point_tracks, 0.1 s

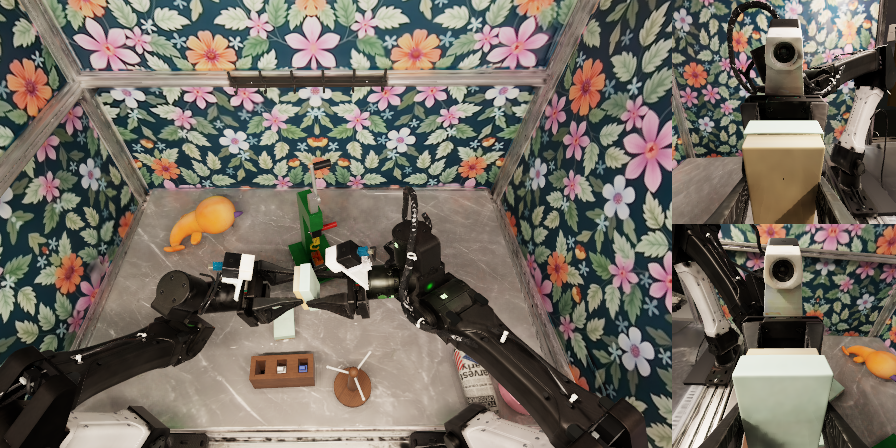R -36 109 640, -98 11 15, -1 -81 59, 52. L -68 110 642, 98 -13 -17, 0 81 -59, 46. Camera 885, -1 -64 -77
0: (385.4, 281.3, 0.622)
1: (314.4, 307.5, 0.619)
2: (315.6, 269.1, 0.661)
10: (231.2, 295.3, 0.662)
11: (295.2, 306.6, 0.622)
12: (297.4, 271.5, 0.661)

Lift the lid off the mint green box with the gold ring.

0: (385.3, 280.9, 0.623)
1: (314.4, 306.3, 0.620)
2: (315.5, 269.4, 0.661)
10: (231.9, 295.4, 0.663)
11: (295.5, 312.5, 0.617)
12: (298.3, 266.7, 0.668)
